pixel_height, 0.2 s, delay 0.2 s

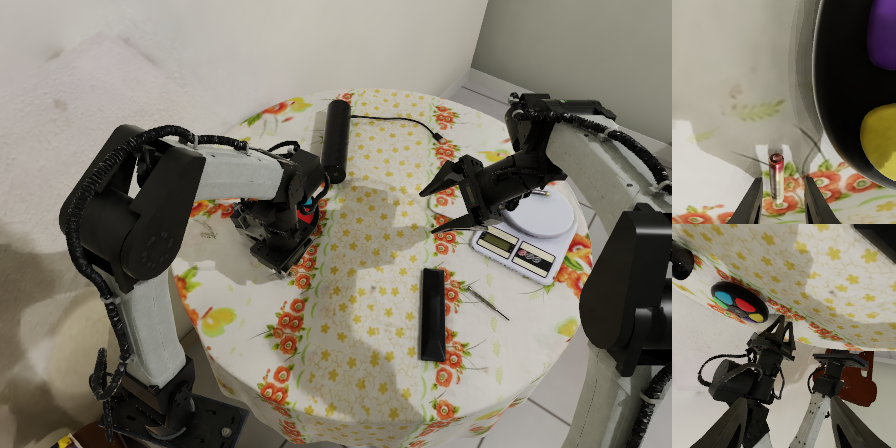R 155 535 449, -75 66 6, 24 35 -91, 60. L -89 696 450, 0 100 1, 57 -1 82, 31. Camera 712, 0 78 62, 100 0 0

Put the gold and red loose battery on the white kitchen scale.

R434211177500500500501 L286269013499500500499
